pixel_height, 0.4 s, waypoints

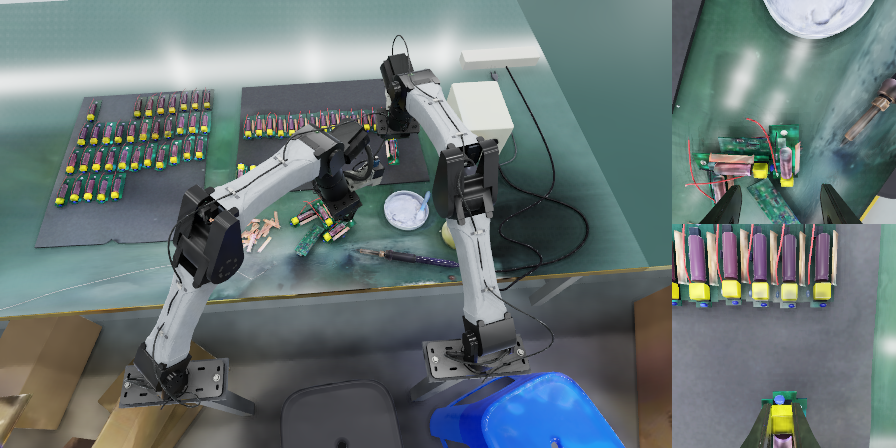R 135 788 701, -4 94 33, 100 2 8, 14. L 6 773 467, 20 98 6, 48 -5 -87, 53. Camera 870, -1 87 48, 100 1 0

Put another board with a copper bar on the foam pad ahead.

R391137071501500500486 L342211092506499492501
